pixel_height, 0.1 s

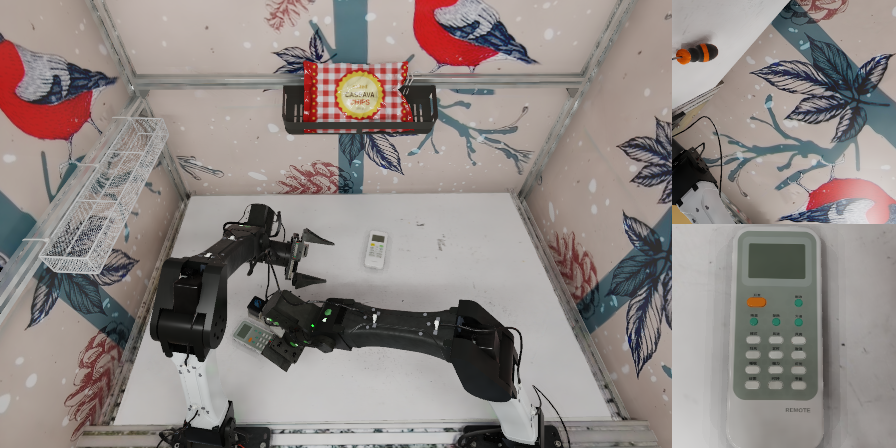R -127 792 327, -50 83 25, 44 0 90, 85. L -24 717 482, 97 24 -5, 21 -71 67, 89. Camera 885, 0 77 64, 100 0 0

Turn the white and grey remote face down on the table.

R277338085500500500499 L326263170497501498499
